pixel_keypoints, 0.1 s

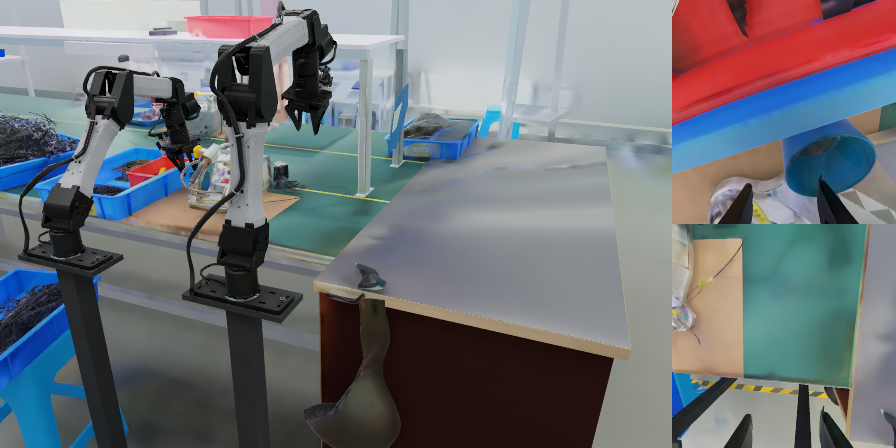R -68 -229 1262, 0 75 67, 92 27 -30, 39. L -444 -164 1608, 16 89 42, 60 -42 68, 39. Camera 556, 0 -92 -40

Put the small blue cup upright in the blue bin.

R470286500459351501484360499 L344366502364417504346429500
